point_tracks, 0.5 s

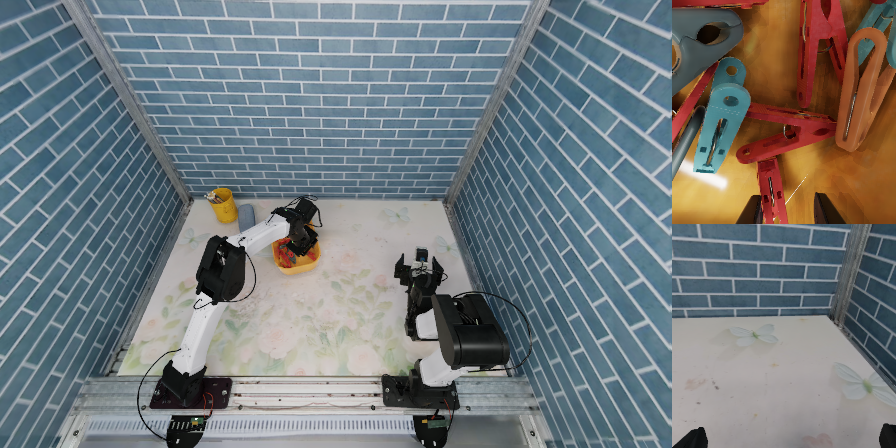R 265 113 890, 22 -65 73, 97 9 -20, 92. L -101 94 1020, 18 44 88, 66 -72 23, 29. Camera 879, 1 -64 -77
0: (417.9, 289.6, 0.803)
1: (400.1, 256.9, 0.901)
2: (436.0, 261.1, 0.878)
10: (299.0, 236.2, 0.915)
11: (313.3, 244.3, 1.026)
12: (304.3, 254.2, 1.015)

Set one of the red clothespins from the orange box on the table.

10: (299.4, 238.6, 0.925)
11: (313.1, 247.1, 1.035)
12: (304.0, 256.9, 1.023)
